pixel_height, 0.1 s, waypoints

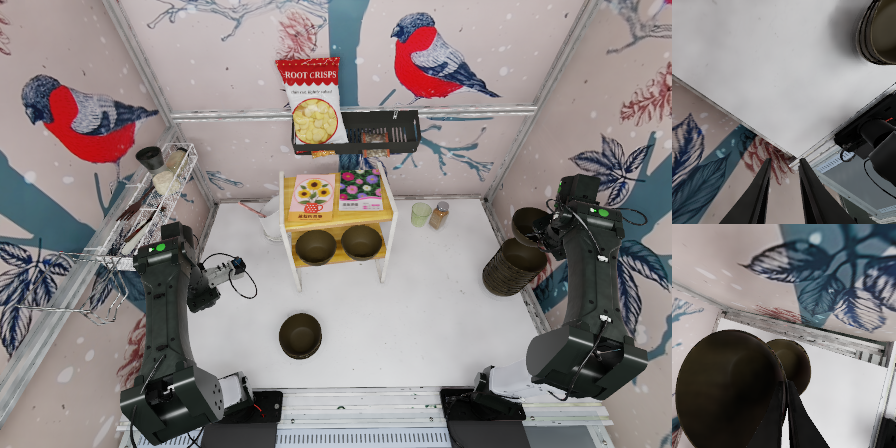R 535 599 431, 47 81 36, 29 25 -93, 4. L -333 677 324, -7 99 13, 58 15 -80, 29. Camera 897, -1 77 64, 100 2 0

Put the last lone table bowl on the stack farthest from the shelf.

R557253278500504499496 L209298220500500500501
